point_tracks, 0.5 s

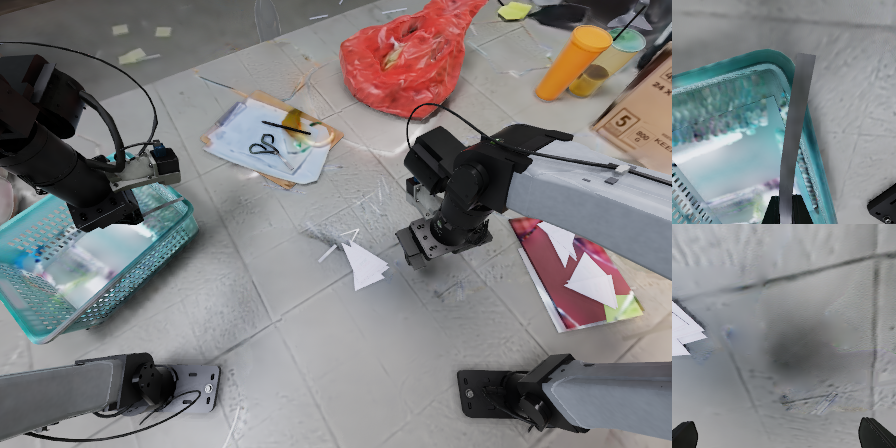R 176 49 498, 4 46 89, 94 -32 13, 92. L -332 -12 450, -1 40 92, 60 74 -32, 9. Camera 558, 0 -43 -90
0: (456.1, 219.4, 0.392)
1: (405.0, 261.2, 0.491)
2: (459.8, 240.7, 0.506)
10: (69.3, 176.0, 0.340)
11: (137.2, 223.4, 0.446)
12: (130.9, 210.7, 0.455)

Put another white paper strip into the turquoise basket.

0: (397.4, 228.4, 0.391)
1: (355.4, 265.5, 0.492)
2: (413.0, 248.3, 0.505)
10: (12.3, 184.8, 0.349)
11: (90.6, 230.9, 0.453)
12: (87.1, 219.7, 0.462)
